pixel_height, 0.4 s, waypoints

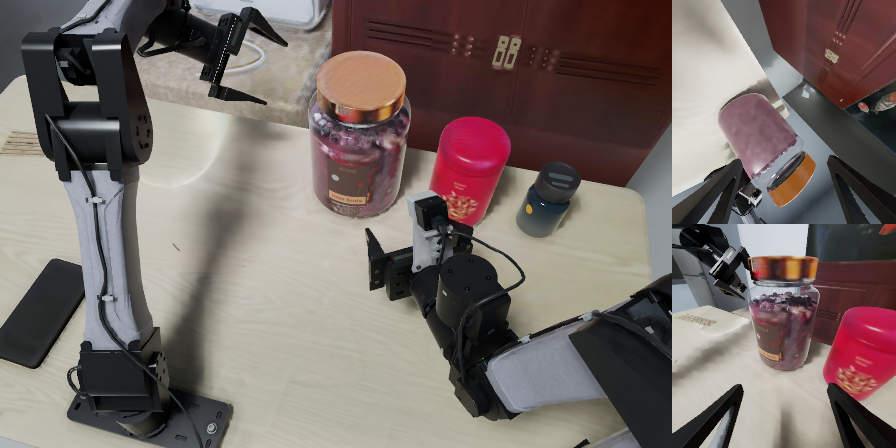R 93 578 404, -28 17 94, 96 -1 29, 91. L -103 524 662, 82 56 9, 36 -63 69, 92. Camera 700, 0 82 58, 100 0 0

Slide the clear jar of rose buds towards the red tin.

R402224131503499502499 L266068180502499500500
